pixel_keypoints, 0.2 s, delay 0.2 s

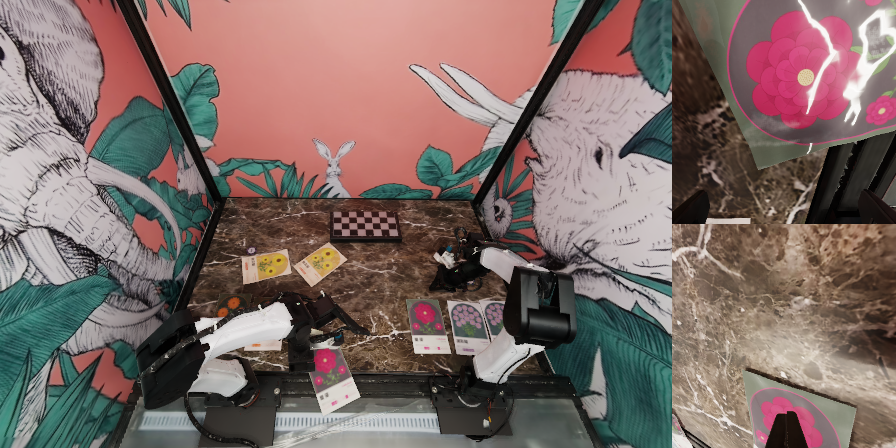R 320 210 901, -49 52 70, 87 33 36, 0. L -94 368 779, -1 70 72, 13 71 -69, 89. Camera 883, 1 -64 -77

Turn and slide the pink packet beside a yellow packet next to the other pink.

R626573500594594500599596500 L476698457478756459466690461
